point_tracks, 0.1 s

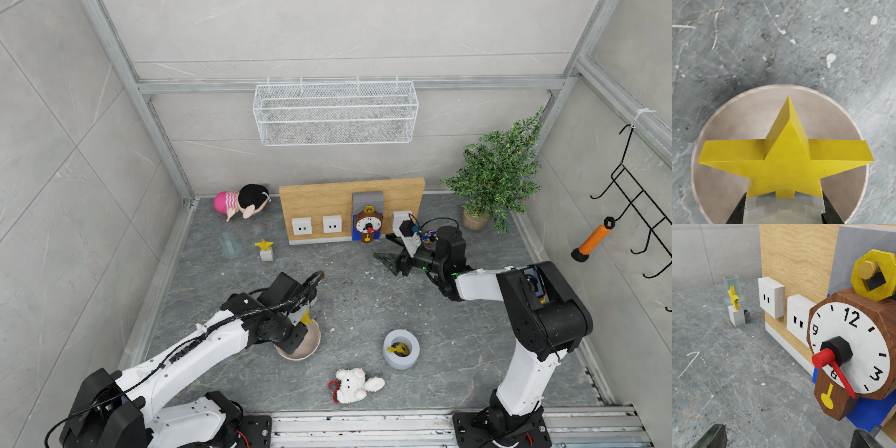R 129 61 918, -84 -24 49, 51 -66 55, 66. L -102 264 814, 21 42 88, 80 45 -40, 34. Camera 879, -1 -65 -76
0: (426.3, 259.3, 0.859)
1: (376.4, 257.8, 0.894)
2: (390.1, 235.6, 0.941)
10: (275.3, 326.4, 0.708)
11: (302.1, 340.4, 0.803)
12: (285.4, 327.4, 0.825)

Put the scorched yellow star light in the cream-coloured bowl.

0: (426.2, 259.5, 0.859)
1: (376.4, 257.8, 0.894)
2: (390.1, 235.8, 0.941)
10: (278.1, 331.3, 0.732)
11: (301.6, 343.0, 0.830)
12: (288.6, 332.8, 0.847)
